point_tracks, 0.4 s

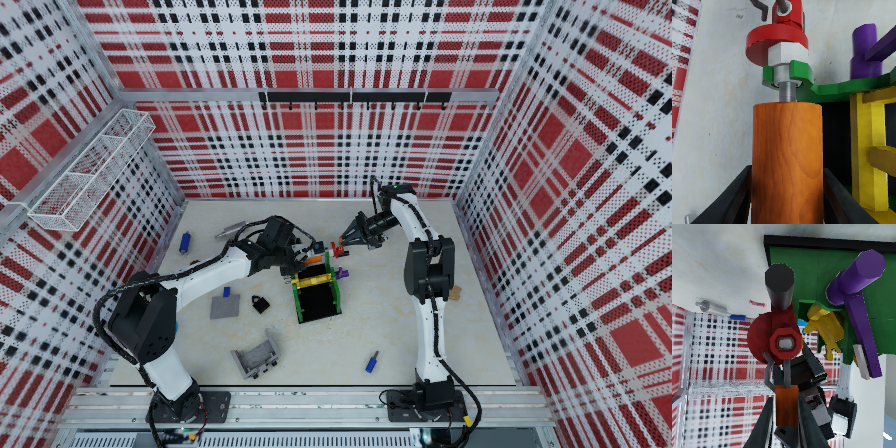R 27 51 888, -86 45 25, 25 79 -56, 16. L -101 103 904, 42 13 90, 22 94 -25, 48. Camera 879, 0 -65 -76
0: (379.9, 223.0, 0.858)
1: (343.2, 235.7, 0.899)
2: (346.3, 245.5, 0.878)
10: (280.5, 255.9, 0.796)
11: (305.5, 267.9, 0.896)
12: (301.3, 246.7, 0.912)

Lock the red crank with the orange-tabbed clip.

0: (379.5, 224.9, 0.868)
1: (343.8, 239.6, 0.903)
2: (345.5, 244.9, 0.891)
10: (280.5, 255.9, 0.796)
11: (304.1, 260.8, 0.901)
12: (302.7, 253.8, 0.907)
